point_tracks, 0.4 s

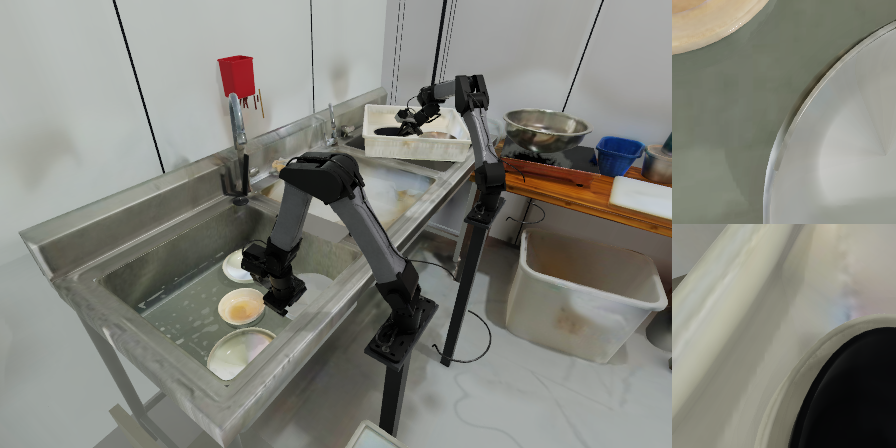R 275 -386 1576, -72 55 42, -34 -81 47, 5. L -136 230 1014, -1 64 77, 58 -62 53, 56. Camera 707, 0 -84 -55
0: (421.6, 117.1, 1.526)
1: (400.2, 137.7, 1.571)
2: (397.8, 133.6, 1.582)
10: (283.2, 284.2, 0.922)
11: (296.1, 296.3, 1.034)
12: (278.6, 316.3, 0.994)

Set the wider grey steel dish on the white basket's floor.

0: (420.7, 116.2, 1.518)
1: (398.6, 135.9, 1.566)
2: (396.6, 132.4, 1.574)
10: (283.9, 289.9, 0.932)
11: (296.0, 301.1, 1.045)
12: (278.6, 321.0, 1.004)
